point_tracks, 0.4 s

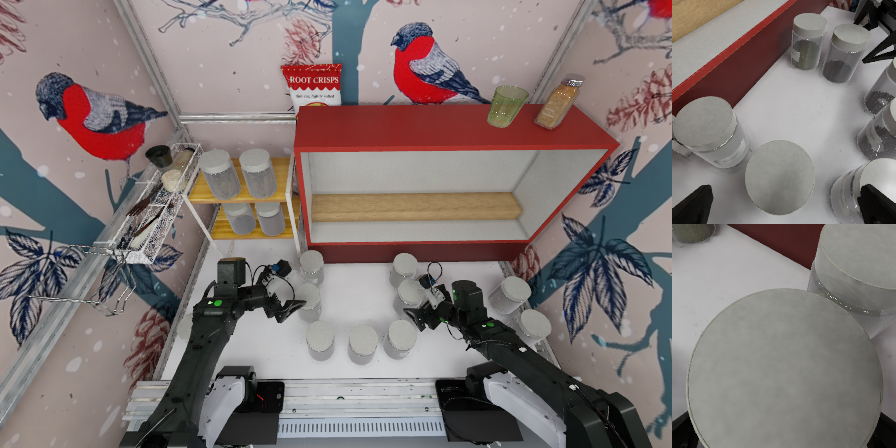R 248 237 844, -51 -5 86, 76 -49 42, 92. L -115 178 752, 74 0 67, 51 65 -56, 92. Camera 883, 0 -65 -76
0: (451.0, 314.3, 0.741)
1: (405.0, 312.7, 0.820)
2: (428.2, 290.5, 0.868)
10: (252.5, 297.3, 0.671)
11: (303.1, 306.0, 0.720)
12: (285.6, 274.0, 0.783)

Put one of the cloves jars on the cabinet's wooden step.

0: (444.4, 309.4, 0.757)
1: (399.8, 306.7, 0.837)
2: (423.3, 285.1, 0.882)
10: (252.5, 297.3, 0.671)
11: (303.2, 306.0, 0.720)
12: (285.7, 274.0, 0.783)
